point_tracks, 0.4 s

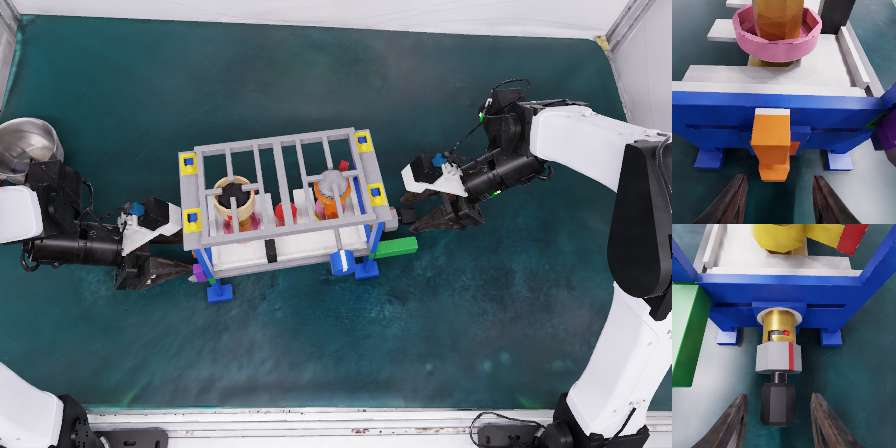R 119 -17 763, -78 40 48, -17 -87 46, 48. L -222 43 731, 82 13 56, 18 87 -45, 44. Camera 724, 5 -44 -90
0: (485.9, 177.6, 0.705)
1: (419.0, 232.3, 0.747)
2: (408.2, 194.0, 0.778)
10: (95.6, 245.0, 0.663)
11: (185.5, 273.6, 0.716)
12: (183.7, 234.1, 0.745)

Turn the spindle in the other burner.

0: (499.5, 169.2, 0.686)
1: (429.8, 225.5, 0.729)
2: (418.2, 185.7, 0.759)
10: (79.9, 244.5, 0.651)
11: (173.0, 272.5, 0.705)
12: (171.3, 231.7, 0.733)
